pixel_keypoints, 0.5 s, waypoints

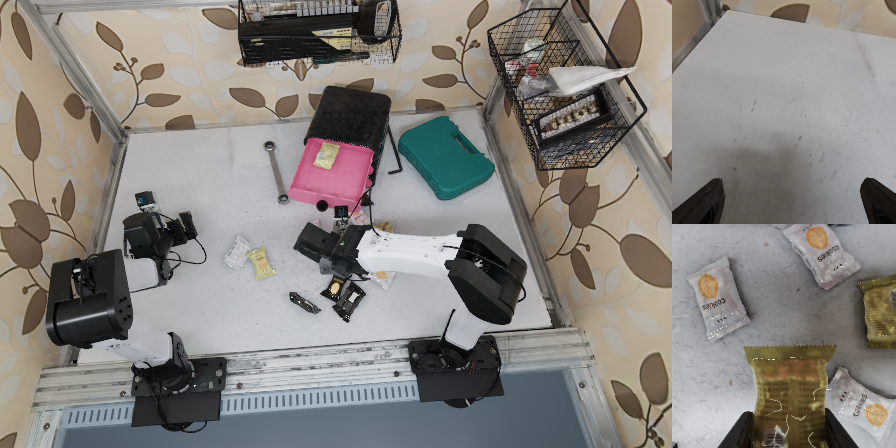R 16 77 974, 1 2 100, 100 -4 -1, 39. L -424 -10 1050, -12 -47 87, 97 -25 0, 90. Camera 969, -1 -50 -87

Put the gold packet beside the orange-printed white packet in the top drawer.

R505469383497473400520476396 L323530500
